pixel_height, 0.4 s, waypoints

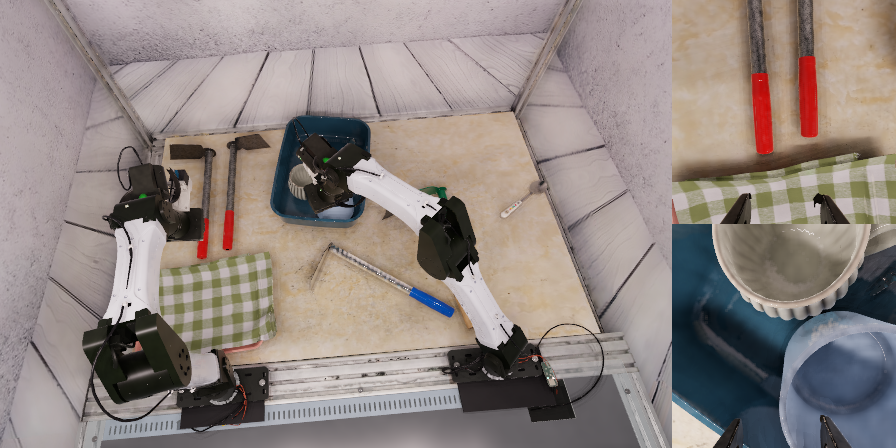R -53 862 529, -24 95 22, 88 12 46, 43. L -341 792 425, 0 92 40, 100 -1 2, 44. Camera 960, -2 88 48, 100 2 0

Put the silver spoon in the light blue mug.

R390195127511560496501 L193228168500500500501
